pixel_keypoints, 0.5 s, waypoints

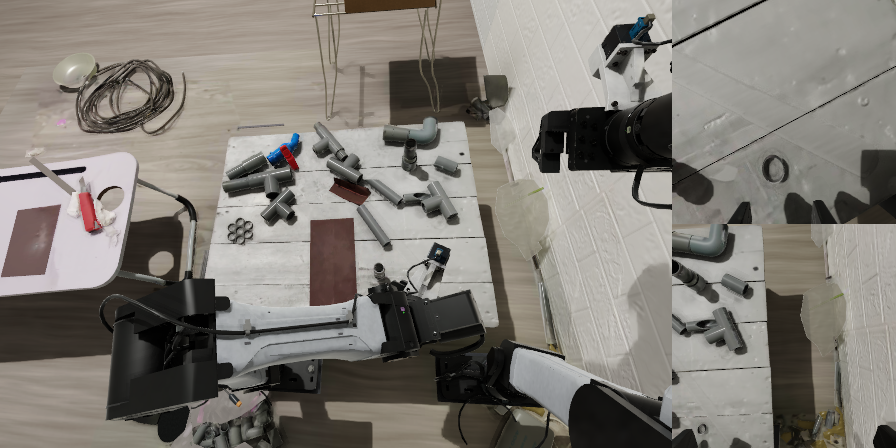R 310 -94 436, 11 -6 99, 99 1 -11, 95. L 155 138 631, 35 -4 94, 87 40 -30, 34. Camera 700, -11 -40 -91

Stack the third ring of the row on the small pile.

R816362500 L570642525593623523564601521
